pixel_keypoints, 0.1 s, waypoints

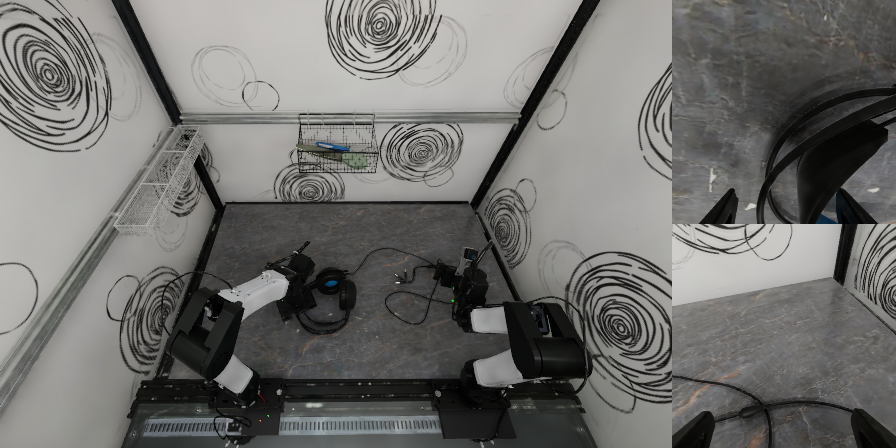R 397 136 931, 14 -48 87, 98 19 -5, 92. L -115 282 894, 9 59 80, 91 -38 18, 65. Camera 899, 0 -65 -76

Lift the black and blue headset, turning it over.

R625596500 L457611505475625503454640504
